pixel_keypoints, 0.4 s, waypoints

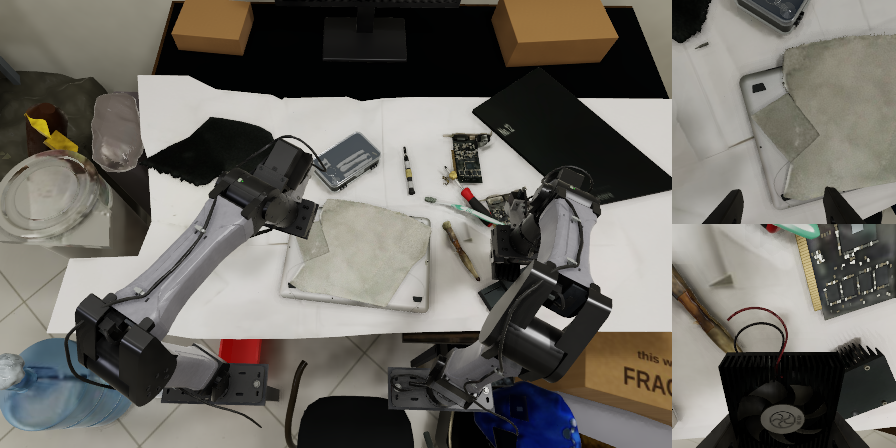R 359 72 854, 0 42 91, 99 10 -4, 56. L -78 -12 802, 18 11 98, 94 29 -20, 54. Camera 899, -1 -41 -91

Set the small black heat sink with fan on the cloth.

R694517500655549500683552500 L383477435431503444394480446
